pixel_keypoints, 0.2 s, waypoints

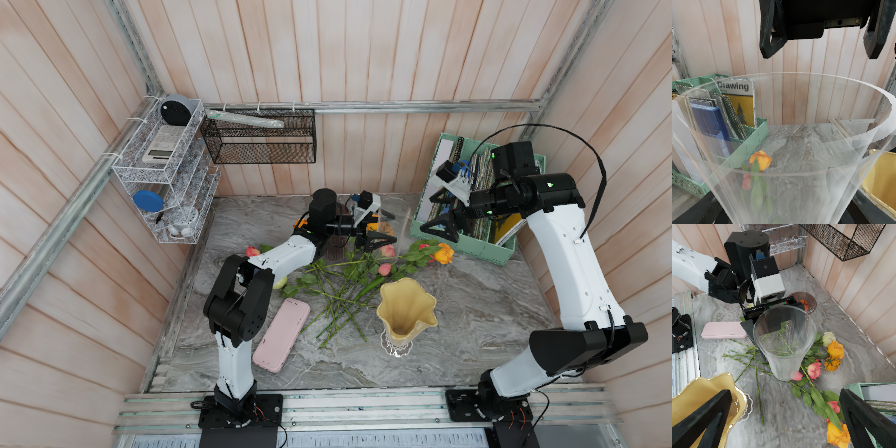R 212 -26 694, -74 13 66, 40 -70 59, 92. L 140 11 786, 100 6 -3, -6 77 -64, 69. Camera 895, -1 -63 -77

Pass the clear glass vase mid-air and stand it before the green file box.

R649469502587508502598458502 L508502500555525503554489497
